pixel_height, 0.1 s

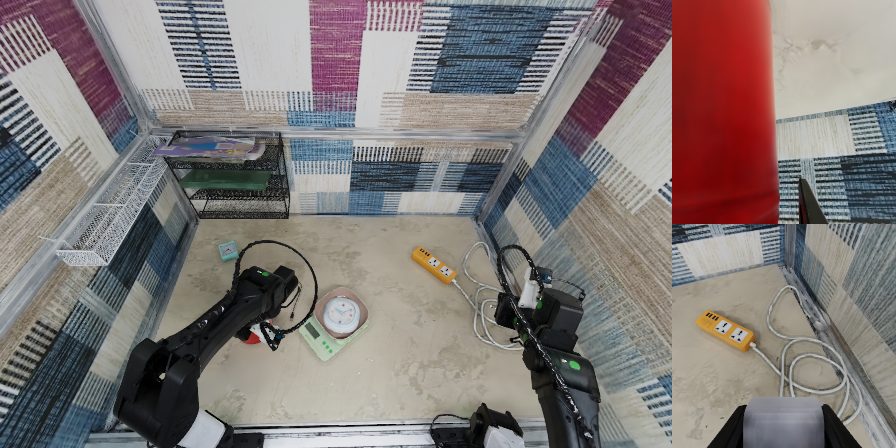R 444 636 339, 27 54 80, 95 0 -32, 49. L -252 724 317, -66 74 13, -27 -7 -96, 23. Camera 872, 2 74 67, 100 -2 0

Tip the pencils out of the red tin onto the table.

R513300236500500500458 L229317153509501506499
